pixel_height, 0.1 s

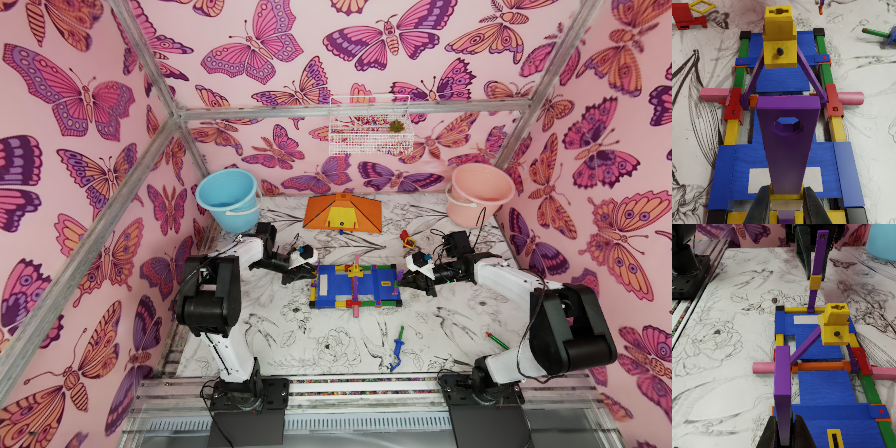R 171 726 373, -92 39 0, 0 -1 100, 8. L -85 768 427, 84 55 0, -1 3 -100, 18. Camera 872, -1 78 63, 100 2 0

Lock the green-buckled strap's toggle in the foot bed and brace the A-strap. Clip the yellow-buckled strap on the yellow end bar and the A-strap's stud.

R400282146500500500492 L319273100498496525485
